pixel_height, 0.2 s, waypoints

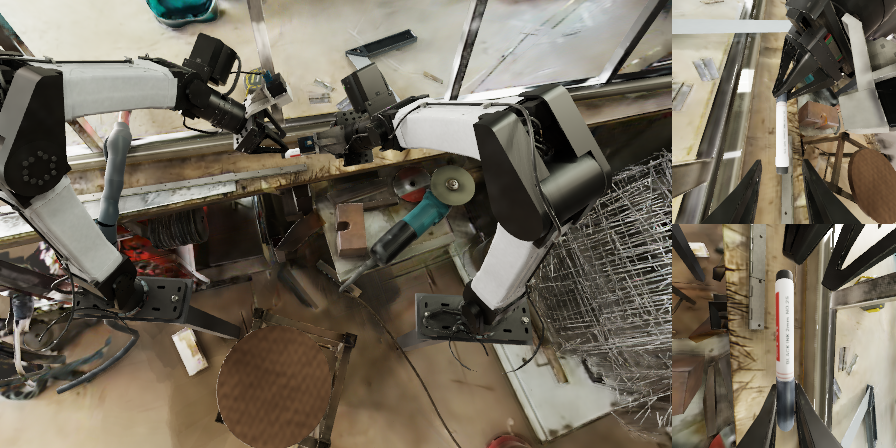R -1 654 439, -46 82 35, -18 -47 87, 19. L -108 624 429, 74 67 -4, 17 -24 -95, 43. Camera 823, 0 93 37, 100 0 0

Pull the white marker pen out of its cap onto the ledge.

R334145169500500500481 L284147183499500500499
